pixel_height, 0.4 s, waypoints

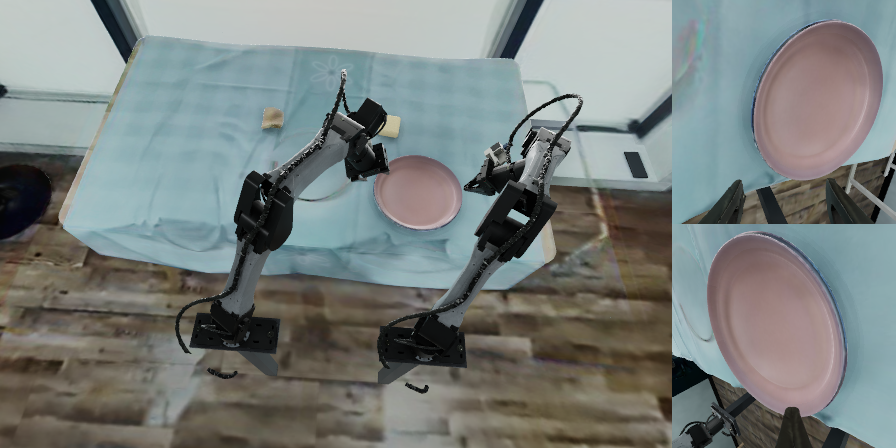R 371 874 562, -58 79 20, 76 61 -23, 0. L 122 846 581, 43 89 15, 90 -44 6, 58. Camera 986, 2 89 46, 100 -2 0

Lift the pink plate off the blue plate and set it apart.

R467190101501500500500 L375178126499500501499
